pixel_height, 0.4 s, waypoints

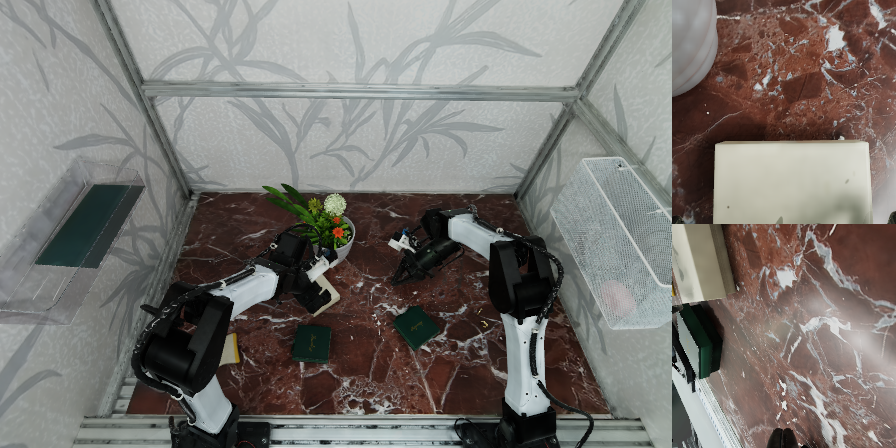R 170 822 475, -71 64 -29, 60 76 22, 0. L -43 823 460, 42 84 34, 60 2 -80, 95. Camera 885, 1 77 63, 100 -1 0

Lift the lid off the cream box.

R396282063500500500501 L317293035494501502501
